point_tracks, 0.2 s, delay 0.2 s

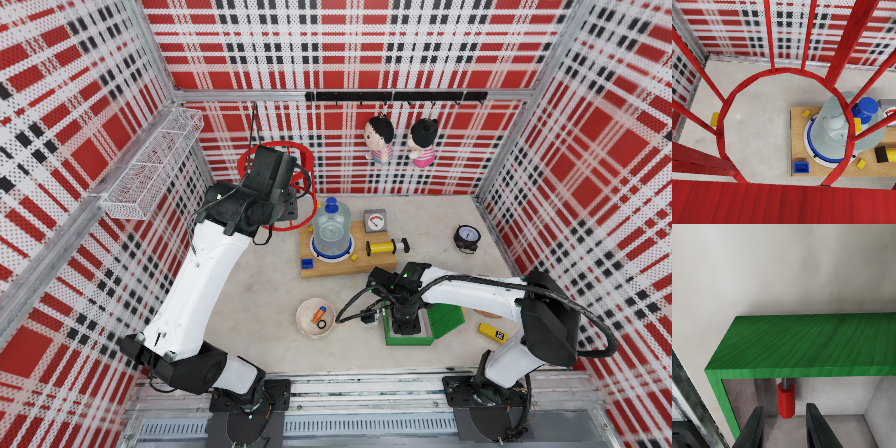R 190 289 779, 11 66 75, 1 -75 66, 28. L -138 -50 641, -8 -13 99, 99 -8 7, 51. Camera 837, 1 -66 -75
0: (405.7, 307.2, 0.690)
1: (403.8, 333.9, 0.763)
2: (401.3, 317.0, 0.795)
10: (269.1, 206.1, 0.522)
11: (292.5, 201.6, 0.643)
12: (261.8, 203.9, 0.638)

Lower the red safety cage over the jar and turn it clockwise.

0: (405.7, 307.3, 0.690)
1: (403.8, 333.8, 0.764)
2: (401.3, 317.1, 0.795)
10: (287.2, 193.1, 0.534)
11: (313.0, 193.2, 0.650)
12: (288.8, 191.5, 0.655)
